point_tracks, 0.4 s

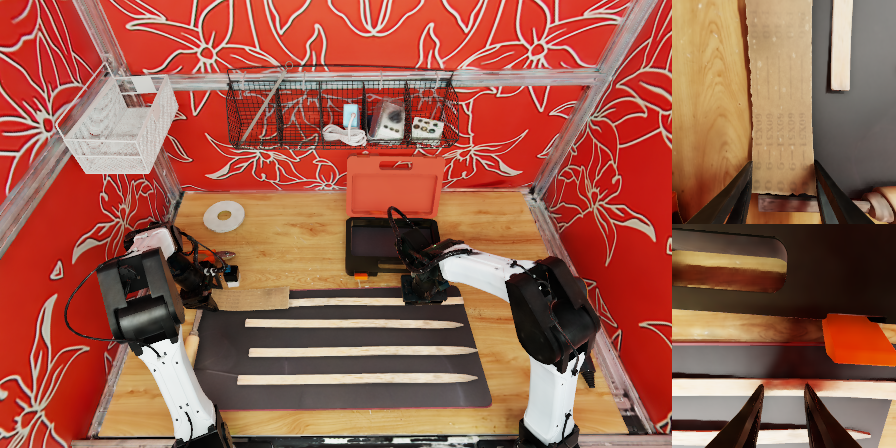R 207 191 957, 2 50 87, 100 -2 -1, 38. L -305 186 958, 38 60 70, 2 75 -66, 58. Camera 875, -1 -65 -76
0: (426.4, 282.0, 0.853)
1: (406.2, 299.6, 0.958)
2: (429.1, 299.1, 0.957)
10: (184.5, 273.4, 0.873)
11: (212.8, 311.6, 0.932)
12: (218.5, 284.4, 0.983)

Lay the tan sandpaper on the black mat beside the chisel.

0: (427.4, 282.9, 0.850)
1: (407.1, 300.4, 0.955)
2: (429.9, 300.0, 0.954)
10: (187.9, 270.4, 0.849)
11: (216.4, 308.6, 0.909)
12: (221.7, 286.8, 0.952)
